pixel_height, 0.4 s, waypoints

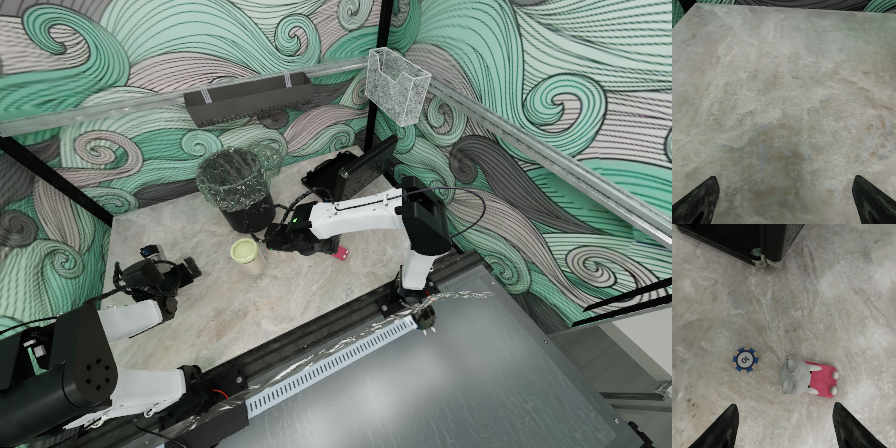R -36 600 386, 17 78 60, 96 1 -28, 69. L -506 666 311, -39 56 73, 87 -4 49, 96. Camera 720, 0 81 59, 100 0 0

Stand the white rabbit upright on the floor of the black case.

R329239075501499498500 L176268053
